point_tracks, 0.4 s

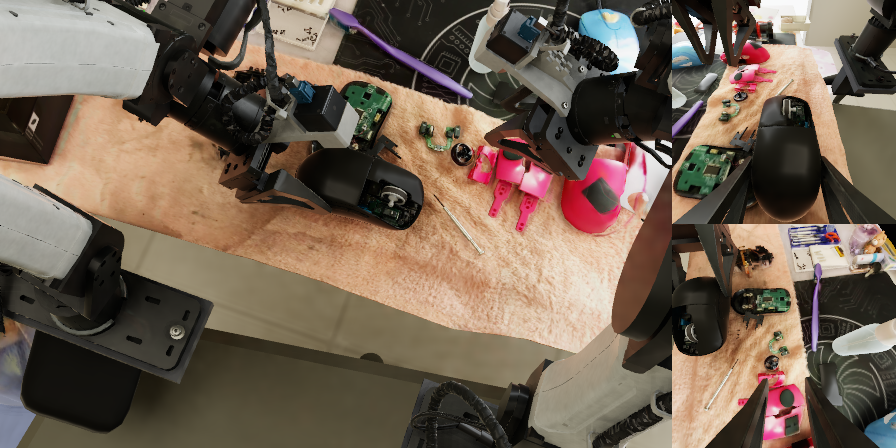R 160 -97 734, -61 -2 79, 45 -83 33, 37. L -6 -46 731, 78 45 43, -32 88 -35, 62. Camera 720, 0 -36 -93
0: (619.6, 108.8, 0.638)
1: (494.0, 145.5, 0.724)
2: (517.1, 98.1, 0.743)
10: (221.7, 109.9, 0.680)
11: (315.4, 213.7, 0.716)
12: (343.4, 138.4, 0.745)

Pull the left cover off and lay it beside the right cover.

0: (601.7, 146.8, 0.630)
1: (460.0, 182.1, 0.691)
2: (481.7, 129.2, 0.721)
10: (221.7, 109.9, 0.680)
11: (317.6, 207.6, 0.719)
12: (341.1, 144.3, 0.743)
